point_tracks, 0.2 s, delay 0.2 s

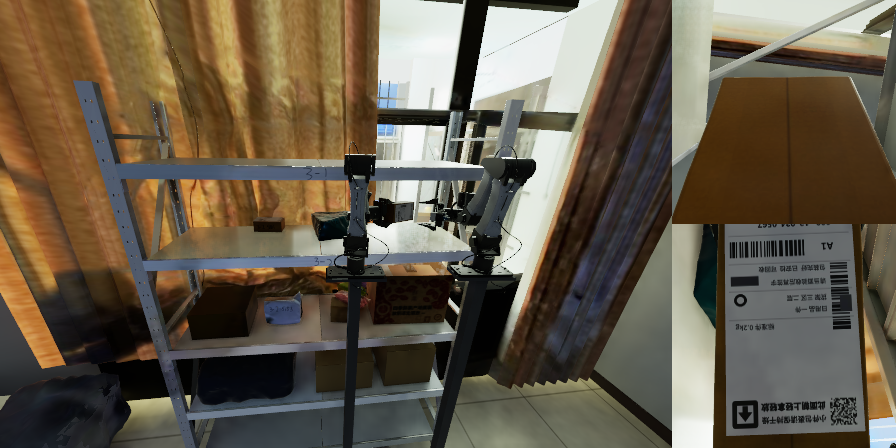R 377 -48 1046, -94 -8 34, 2 -98 -19, 92. L 257 -54 1044, 92 -7 38, 1 -98 -20, 78. Camera 449, 1 -95 -33
0: (450.3, 215.1, 1.005)
1: (419.5, 225.6, 1.057)
2: (421.6, 200.7, 1.036)
10: (370.4, 213.2, 0.998)
11: (394.5, 200.8, 1.034)
12: (393.0, 222.7, 1.054)

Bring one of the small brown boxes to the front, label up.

0: (446.8, 213.4, 1.002)
1: (416.2, 224.1, 1.056)
2: (418.2, 199.1, 1.035)
10: (370.4, 213.2, 0.998)
11: (394.4, 201.7, 1.035)
12: (393.1, 221.9, 1.053)
